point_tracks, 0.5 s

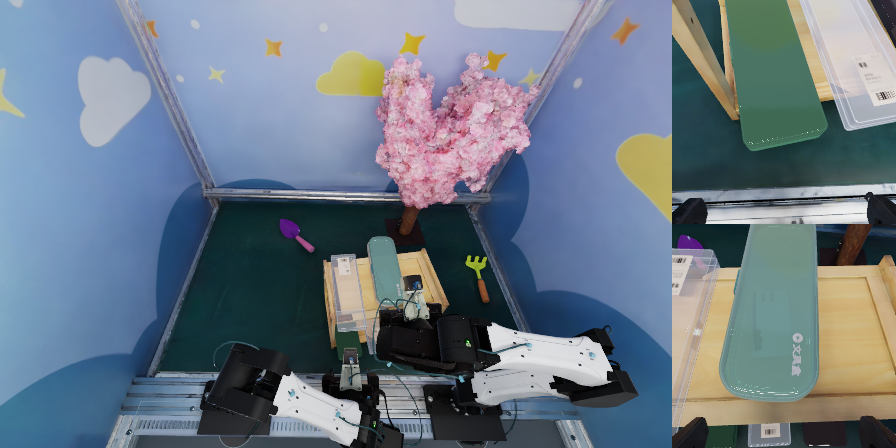R 158 202 656, -9 -19 98, 99 -8 7, 91. L 38 399 735, 3 -14 99, 100 -1 -4, 92. Camera 899, 2 -64 -77
0: (421.8, 338.4, 0.539)
1: (379.3, 311.0, 0.652)
2: (424.8, 306.2, 0.660)
10: (351.1, 409.0, 0.616)
11: (371.1, 373.1, 0.733)
12: (329.4, 372.7, 0.737)

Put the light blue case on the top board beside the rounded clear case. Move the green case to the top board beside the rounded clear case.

0: (415.5, 327.9, 0.540)
1: (374.9, 301.8, 0.655)
2: (420.7, 298.4, 0.661)
10: (355.7, 403.8, 0.638)
11: (371.0, 368.7, 0.759)
12: (330.7, 370.3, 0.755)
